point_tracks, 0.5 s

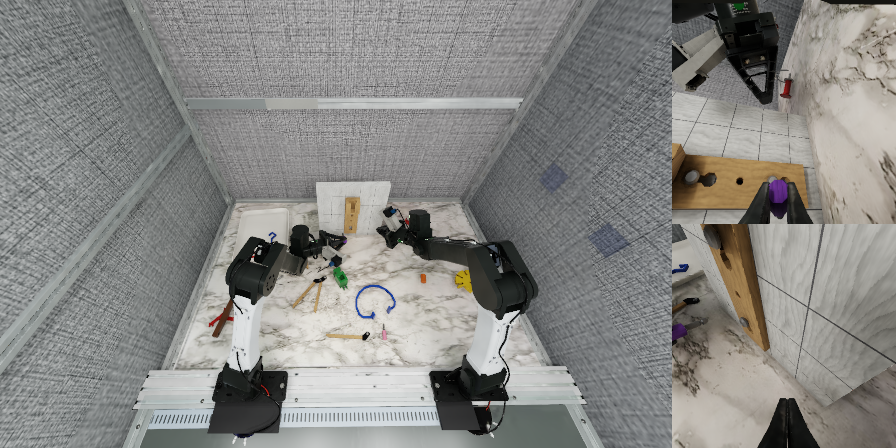R 171 25 893, -64 -16 75, 69 -56 46, 2. L 29 64 873, 91 -20 36, -3 85 53, 13. Camera 796, 0 -64 -77
0: (405.7, 236.5, 0.803)
1: (377.6, 231.9, 0.888)
2: (380.9, 228.7, 0.899)
10: (314.0, 247.8, 0.830)
11: (343.2, 243.9, 0.882)
12: (343.6, 237.0, 0.864)

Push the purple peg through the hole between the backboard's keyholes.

0: (405.7, 236.6, 0.804)
1: (377.6, 232.0, 0.889)
2: (380.9, 228.9, 0.899)
10: (319.6, 241.7, 0.844)
11: (350.2, 236.7, 0.872)
12: (350.5, 233.5, 0.856)
